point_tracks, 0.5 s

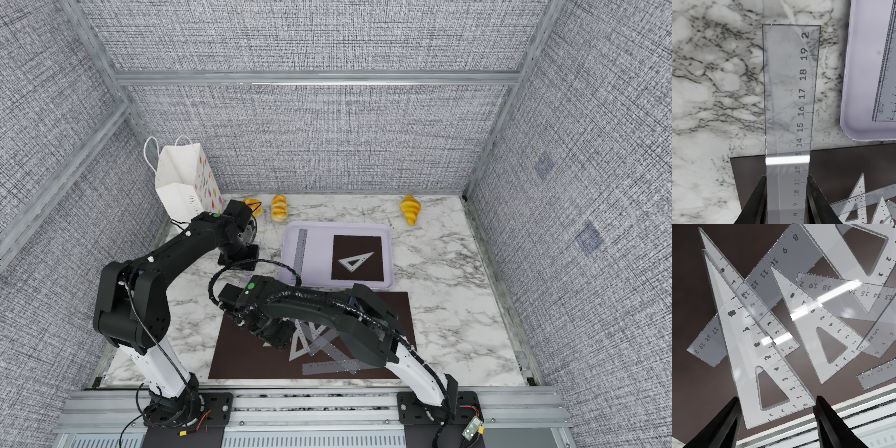R -156 305 812, 3 65 76, 87 35 -34, 54. L -261 127 903, 6 51 86, 100 4 -9, 27. Camera 876, 0 -64 -77
0: (268.3, 320.1, 0.720)
1: (266.4, 331.8, 0.824)
2: (289.0, 345.2, 0.799)
10: (234.0, 249.4, 0.799)
11: (255.7, 267.3, 0.901)
12: (240.3, 266.6, 0.905)

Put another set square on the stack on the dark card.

0: (319.2, 263.2, 0.790)
1: (314.6, 279.1, 0.896)
2: (326.7, 295.0, 0.862)
10: (279.3, 223.3, 0.863)
11: (292.9, 243.1, 0.964)
12: (281.8, 242.9, 0.967)
